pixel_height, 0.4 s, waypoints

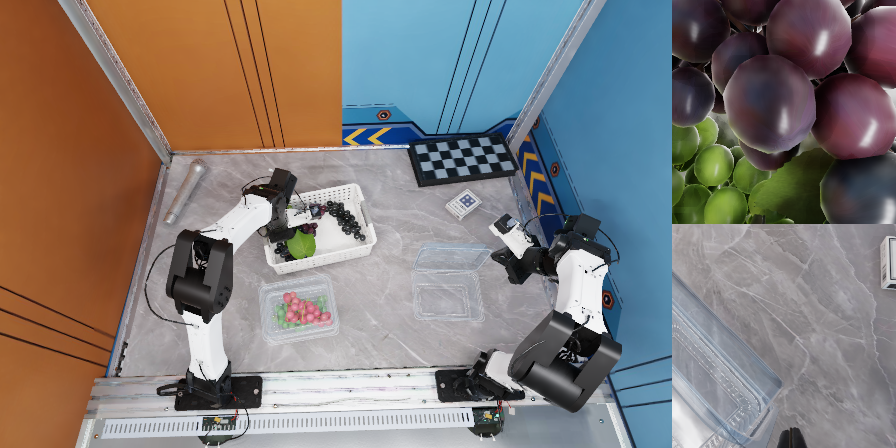R 375 827 387, -43 78 46, 74 1 68, 0. L -166 923 518, -3 97 25, 29 25 -93, 14. Camera 976, -1 86 50, 100 1 0

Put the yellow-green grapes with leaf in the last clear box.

R496257150 L282230053500500500490
